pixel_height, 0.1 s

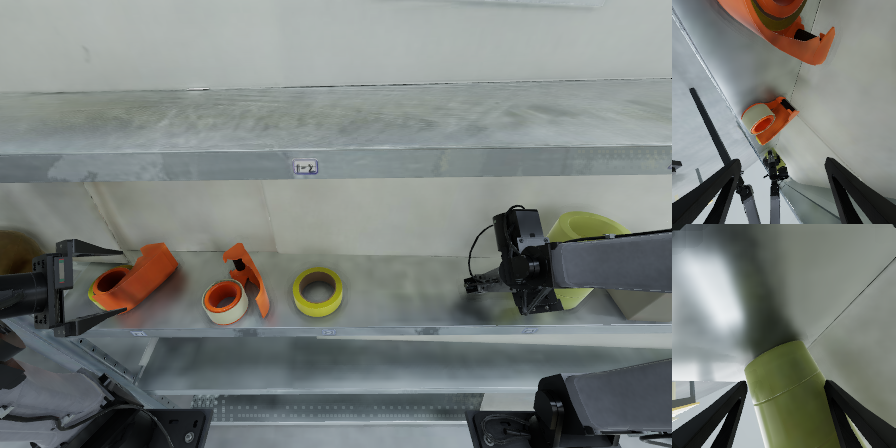R 401 508 355, 62 68 39, -9 -43 90, 84. L -373 399 281, 52 61 60, -13 -64 76, 91. Camera 557, -1 69 72, 100 1 0

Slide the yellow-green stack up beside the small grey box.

R547279046499502502501 L114282158500500500501
